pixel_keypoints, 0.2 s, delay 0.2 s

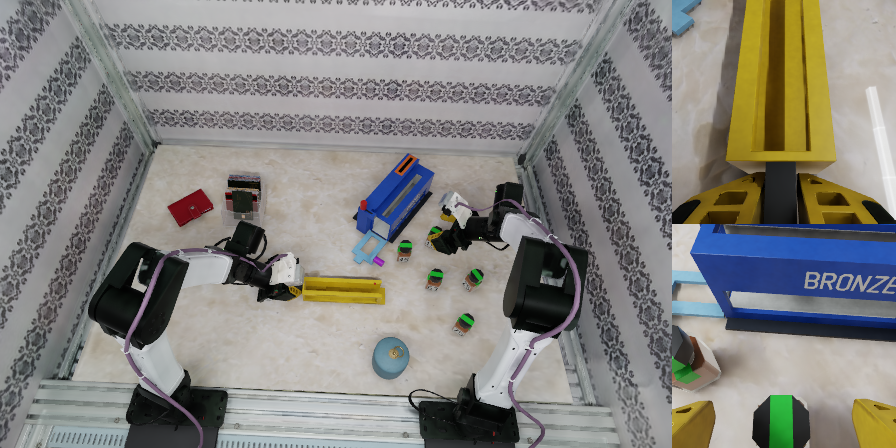R 257 10 1030, -65 -1 76, 53 -72 45, 67. L -93 155 994, 75 37 55, -4 86 -51, 12. Camera 954, 1 -53 -85

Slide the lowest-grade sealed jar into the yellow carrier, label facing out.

R643513514593528515606495512 L419573499461603502461591497
